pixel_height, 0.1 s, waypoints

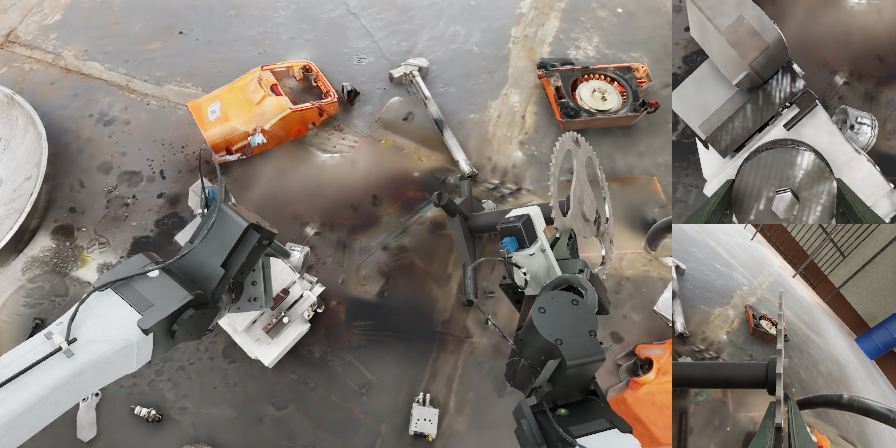R 272 601 296, 39 14 91, 70 -68 -20, 9. L -132 679 283, 2 86 51, 100 -6 6, 67. Camera 800, 0 88 47, 100 0 0

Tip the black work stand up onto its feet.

R538223217494494475491 L237274126501535503459
